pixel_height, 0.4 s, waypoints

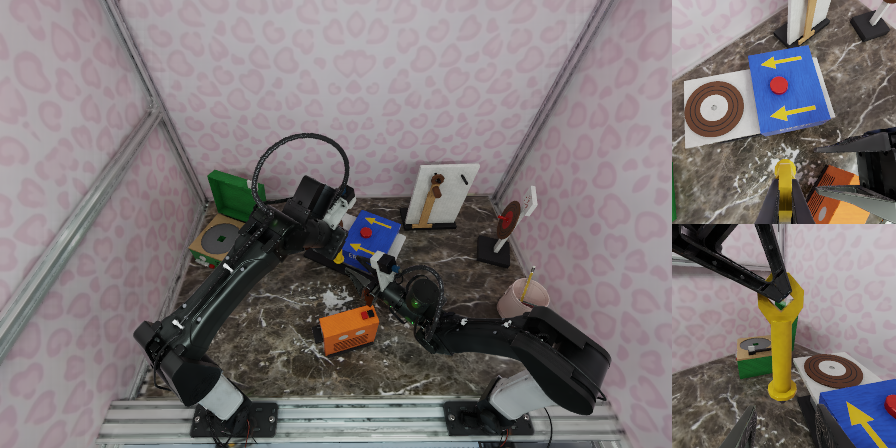R 49 658 407, -77 -7 64, 64 0 77, 42. L 4 575 433, 42 76 50, 78 -1 -63, 8. Camera 887, 0 77 64, 100 0 0

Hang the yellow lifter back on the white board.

R354265235501499502501 L337237312500500500492
